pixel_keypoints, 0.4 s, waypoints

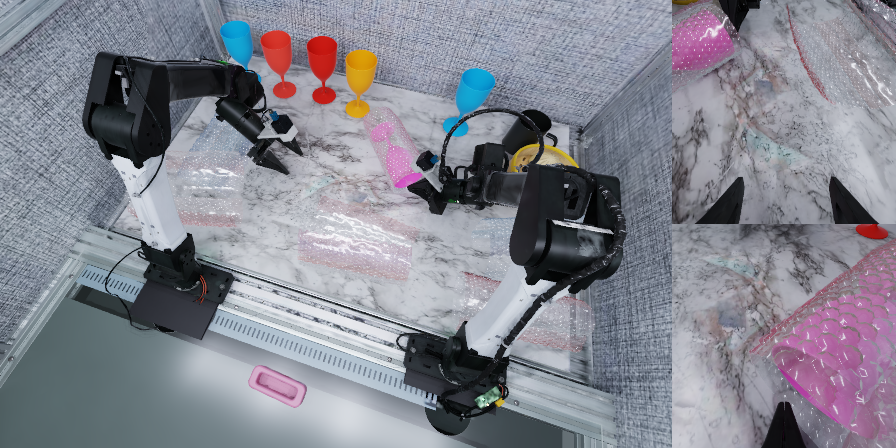R 194 -89 789, -71 -13 70, 49 -80 35, 0. L -108 -153 753, 72 59 37, -47 80 -37, 59. Camera 710, 0 -44 -90

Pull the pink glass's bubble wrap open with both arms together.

R622456502573457497576448498 L416355502448423499464392497
